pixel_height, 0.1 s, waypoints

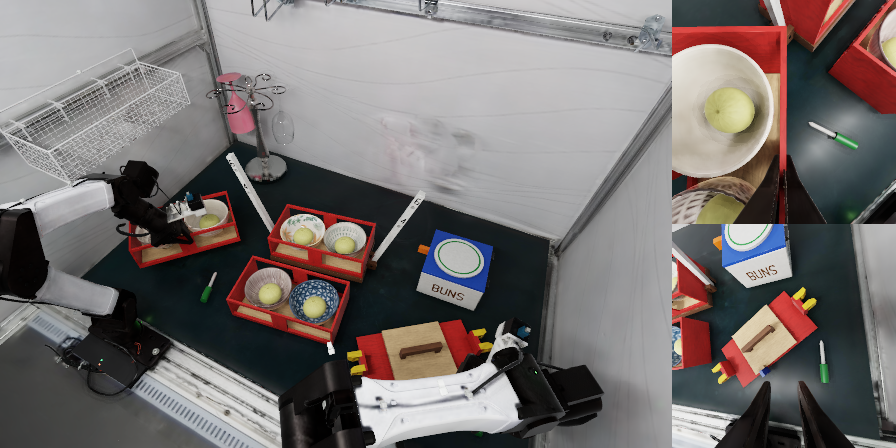R 243 657 245, 5 83 56, 87 24 -44, 31. L -380 715 610, 46 87 17, 36 -1 -93, 5. Camera 817, 0 73 68, 100 0 0

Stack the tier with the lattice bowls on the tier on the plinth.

R477395127504499486505 L188239102499500500495
